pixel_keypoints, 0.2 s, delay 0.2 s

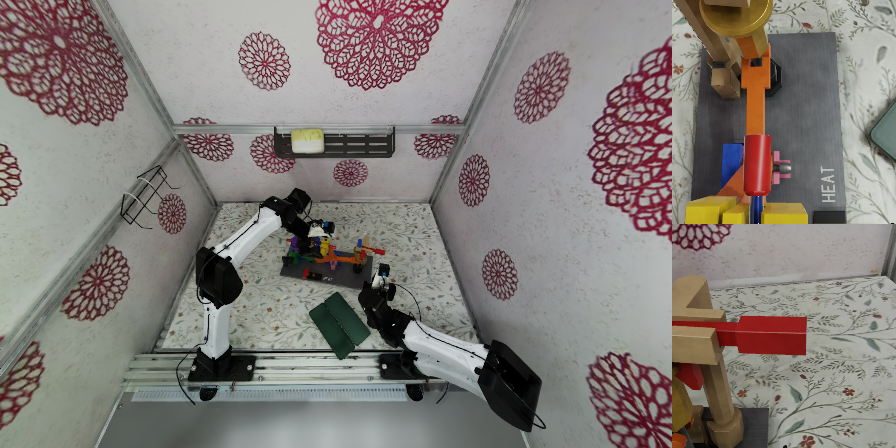R 149 165 800, 18 -61 77, 98 15 -11, 0. L -48 80 835, 62 56 55, -19 79 -58, 82. Camera 887, 0 -64 -77

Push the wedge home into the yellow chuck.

R541615500540570500546571500 L463506500483549504490518496
